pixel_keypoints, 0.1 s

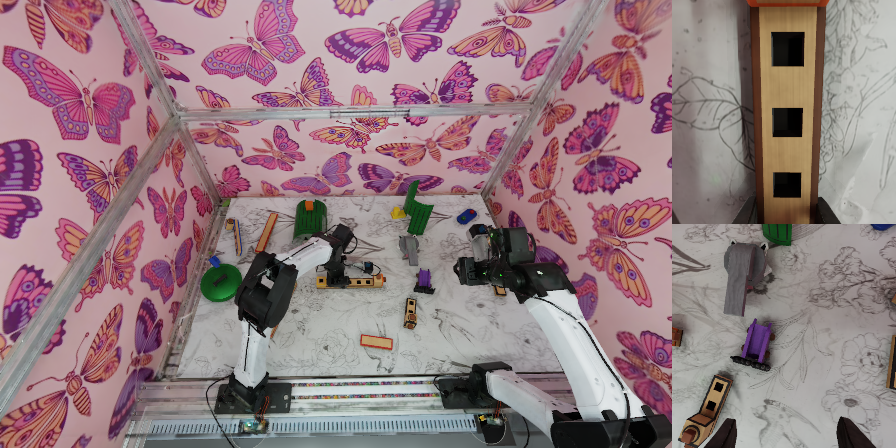R 358 119 757, -5 7 100, 99 -8 6, 57. L 26 199 952, 27 60 75, 1 78 -63, 32. Camera 888, -1 -62 -78

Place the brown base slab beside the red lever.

R658572500616567499645563500 L498561500508601493507572506
